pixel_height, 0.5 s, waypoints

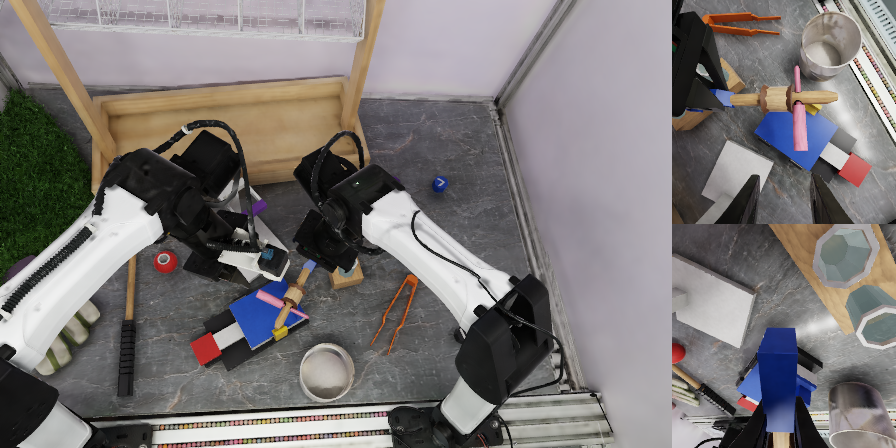R 43 733 279, -25 97 -4, 88 21 -42, 17. L -60 671 233, 48 86 -16, -40 5 -91, 33. Camera 865, 10 90 43, 99 -11 0

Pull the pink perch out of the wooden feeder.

R312258134501500501483 L254280183494501499501
